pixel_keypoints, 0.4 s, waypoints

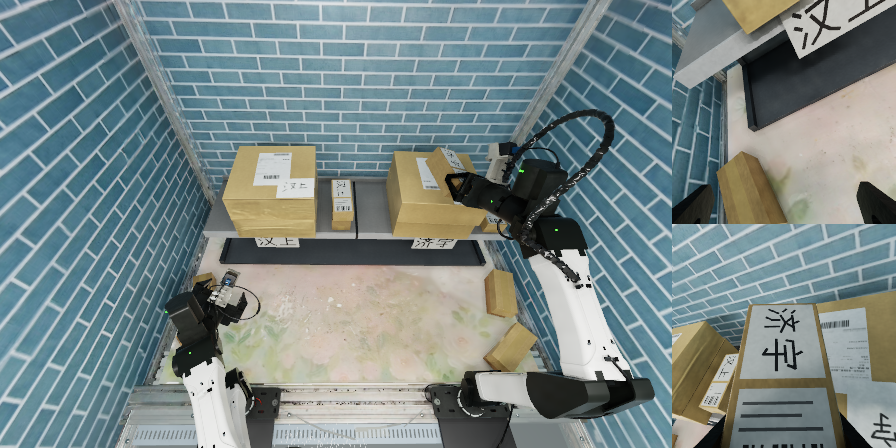R 298 -105 663, -36 -49 79, 89 8 45, 60. L -309 184 769, -2 -38 92, 87 45 20, 91. Camera 881, 2 -64 -77

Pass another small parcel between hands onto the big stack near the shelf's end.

R671441547636419585652419532 L350630511387612517343615519
